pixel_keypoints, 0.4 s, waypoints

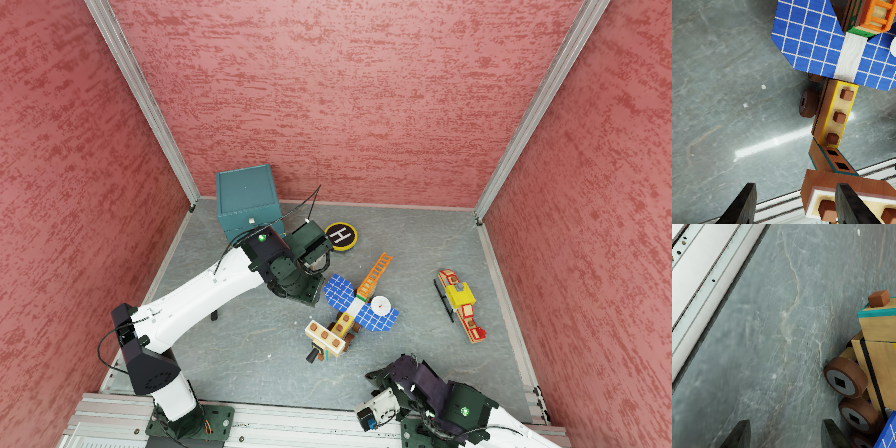R 91 389 730, -58 24 78, -36 -93 3, 44. L -68 168 714, 19 51 84, 92 20 -33, 49. Camera 896, 1 -64 -77

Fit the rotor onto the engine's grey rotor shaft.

R575754500541756500534723500 L393548542425581549396577528
